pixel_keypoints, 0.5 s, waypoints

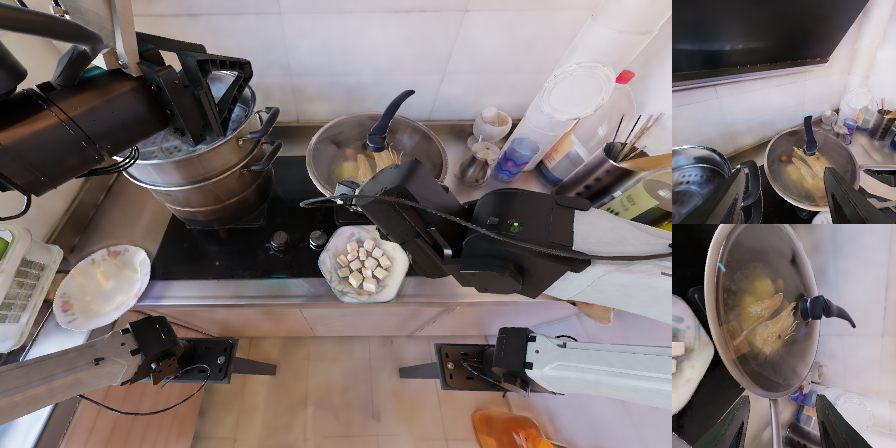R 110 -54 424, 2 -46 89, 26 -86 -45, 54. L -122 -169 257, 53 -67 52, 85 45 -29, 64. Camera 569, -1 -53 -85

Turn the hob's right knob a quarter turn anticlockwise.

R536503534517501526541456571 L252335486403279504344249504
